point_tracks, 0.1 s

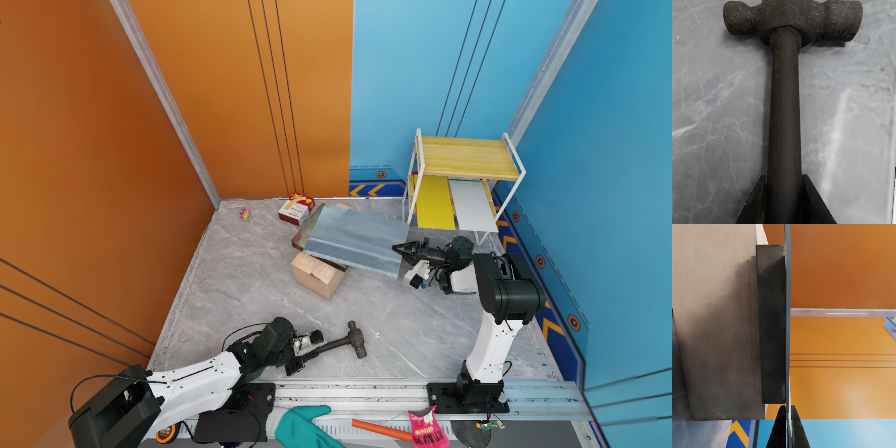R 187 77 862, -96 -22 18, -1 -63 -78, 2. L -66 375 812, 68 27 68, 31 74 -60, 21. Camera 879, -1 -63 -77
0: (435.0, 257.9, 0.840)
1: (395.1, 250.7, 0.871)
2: (396.3, 246.8, 0.854)
10: (280.3, 353.2, 0.731)
11: (315.5, 358.4, 0.800)
12: (311.9, 344.2, 0.825)

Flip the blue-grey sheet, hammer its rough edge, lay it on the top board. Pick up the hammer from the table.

0: (435.4, 257.5, 0.842)
1: (395.8, 249.2, 0.873)
2: (396.9, 245.6, 0.858)
10: (278.7, 355.6, 0.734)
11: (312.5, 357.4, 0.811)
12: (310.7, 350.6, 0.823)
